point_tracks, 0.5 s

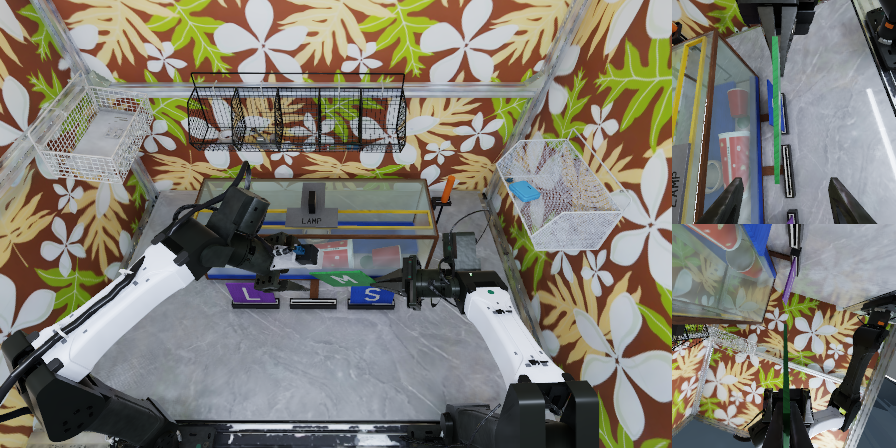R 85 125 756, -93 6 36, -9 92 -37, 4. L -60 96 701, 71 34 61, -11 92 -39, 56. Camera 895, 0 -63 -77
0: (434.7, 283.3, 0.712)
1: (376.5, 277.7, 0.760)
2: (375.9, 288.7, 0.751)
10: (252.8, 255.5, 0.628)
11: (302.3, 292.4, 0.686)
12: (307.9, 254.6, 0.716)

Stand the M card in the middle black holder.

0: (434.6, 283.3, 0.712)
1: (376.4, 278.5, 0.759)
2: (376.0, 287.9, 0.752)
10: (266.2, 258.3, 0.647)
11: (314.0, 292.1, 0.708)
12: (318.0, 255.1, 0.736)
